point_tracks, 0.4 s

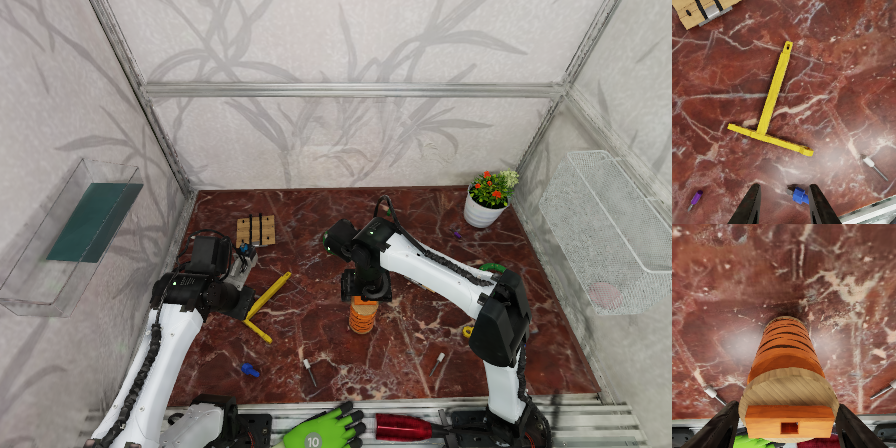R 70 180 819, 0 62 78, 100 1 0, 66. L -206 168 769, 14 26 96, 94 26 -21, 33. Camera 885, 1 -63 -78
0: (369.2, 274.1, 0.726)
1: (347.1, 299.6, 0.819)
2: (383.3, 299.9, 0.819)
10: (219.0, 295.8, 0.655)
11: (254.4, 302.7, 0.764)
12: (233.4, 295.3, 0.775)

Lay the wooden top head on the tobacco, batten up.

0: (367.6, 277.3, 0.736)
1: (355.1, 302.9, 0.829)
2: (373.5, 302.6, 0.830)
10: (219.0, 295.6, 0.655)
11: (254.6, 302.6, 0.764)
12: (233.3, 295.2, 0.775)
